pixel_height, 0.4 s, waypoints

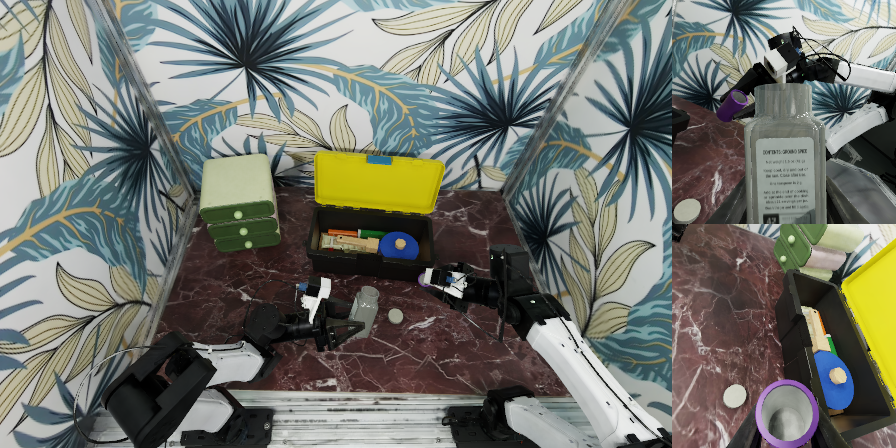R 221 689 368, -73 51 45, 24 -42 87, 32. L 51 673 272, 99 -15 8, 1 -42 -91, 45. Camera 904, 1 79 61, 100 -1 0

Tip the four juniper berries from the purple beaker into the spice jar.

R438289176483511526468 L357318231500500500455
